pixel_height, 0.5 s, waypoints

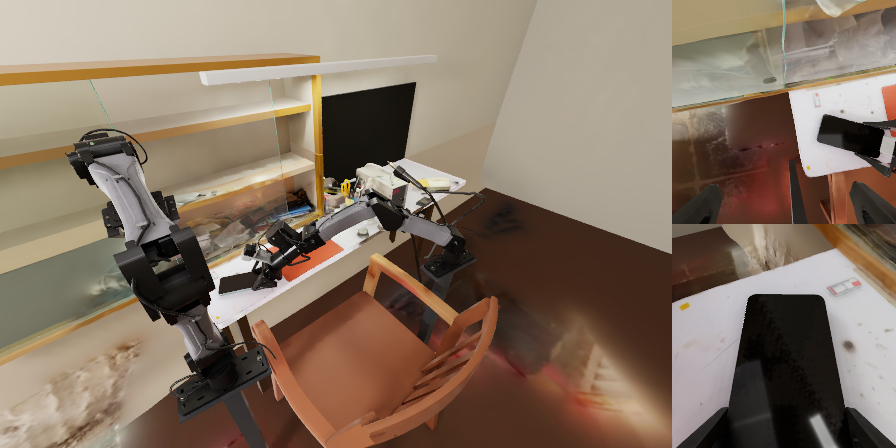R -270 670 621, -79 59 -19, -24 0 97, 79. L -446 383 520, -24 88 41, 86 0 51, 90. Camera 689, 0 58 81, 100 0 0

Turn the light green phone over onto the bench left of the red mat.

R255279016500499501487 L152227307500499500501
